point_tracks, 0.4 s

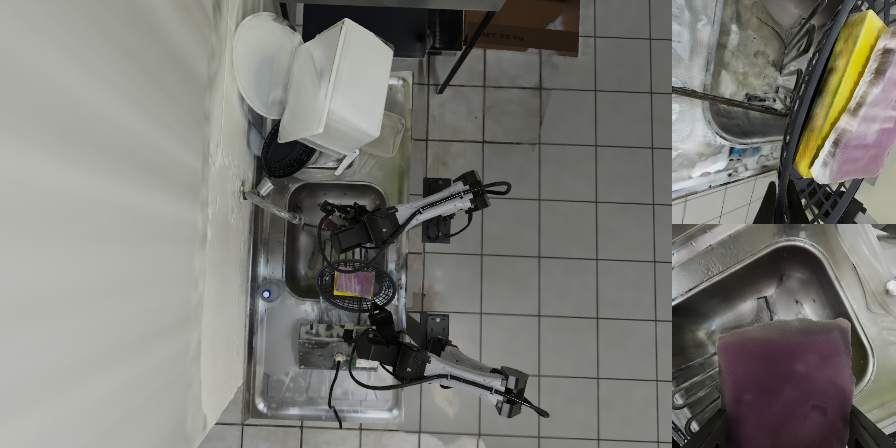R 29 -1 1146, -34 -12 93, 50 -86 7, 70. L 114 244 1179, -22 -54 81, -22 -78 -58, 5. Camera 1480, 0 -8 -100
0: (362.6, 229.1, 1.034)
1: (338.0, 237.2, 1.143)
2: (353.8, 210.1, 1.149)
10: (387.7, 337.9, 1.082)
11: (373.9, 303.6, 1.172)
12: (375.3, 309.2, 1.187)

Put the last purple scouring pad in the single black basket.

0: (372.2, 248.7, 0.996)
1: (347.1, 260.7, 1.102)
2: (357.5, 231.7, 1.114)
10: (387.7, 337.9, 1.082)
11: (374.0, 304.2, 1.174)
12: (375.0, 308.7, 1.185)
